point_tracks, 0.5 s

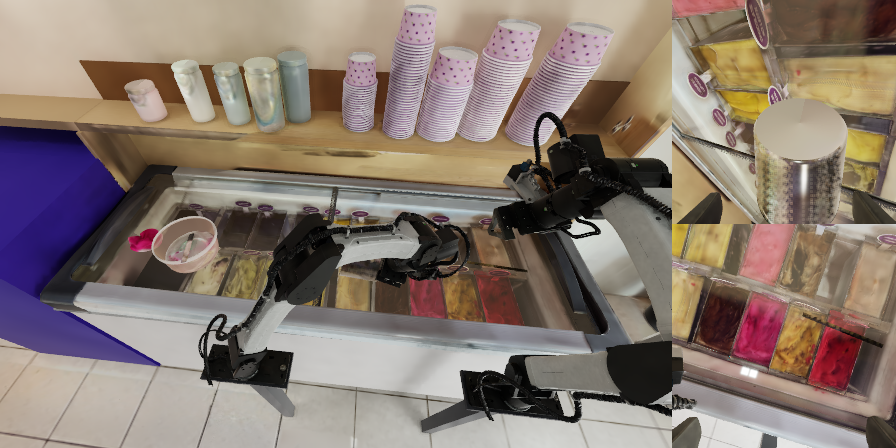R 393 7 629, -7 30 95, 98 -15 12, 94. L 136 106 780, -19 19 96, -30 92 -24, 75. Camera 783, 0 -65 -76
0: (556.0, 208.5, 0.515)
1: (488.8, 231.2, 0.622)
2: (535.0, 223.3, 0.636)
10: (403.4, 259.4, 0.664)
11: (380.9, 279.0, 0.769)
12: (389.6, 246.2, 0.791)

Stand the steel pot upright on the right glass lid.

0: (508.1, 213.2, 0.550)
1: (454.5, 241.1, 0.651)
2: (492.7, 222.1, 0.676)
10: (378.6, 247.3, 0.648)
11: (363.6, 264.5, 0.755)
12: (362.9, 244.3, 0.768)
